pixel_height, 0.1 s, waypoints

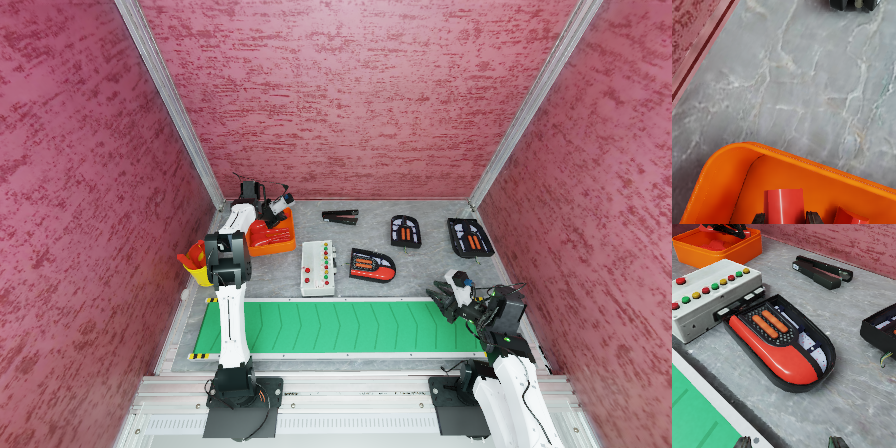R 290 719 356, -63 32 71, 75 -2 66, 34. L -204 824 721, 46 73 51, 50 26 -83, 18. Camera 892, 1 77 64, 100 -1 0

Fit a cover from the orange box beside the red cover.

R434288173500499499501 L282209104512500499482
